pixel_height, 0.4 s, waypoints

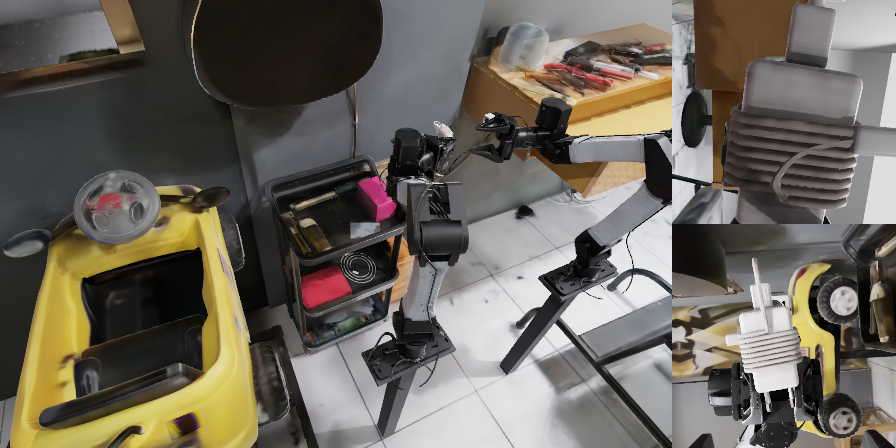R 377 625 885, -100 4 -1, 4 100 -5, 68. L 299 620 851, 81 2 58, 0 -100 2, 29. Camera 912, 0 73 68, 100 0 0

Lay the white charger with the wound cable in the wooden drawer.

R458133292514496507501 L451146291500500500471
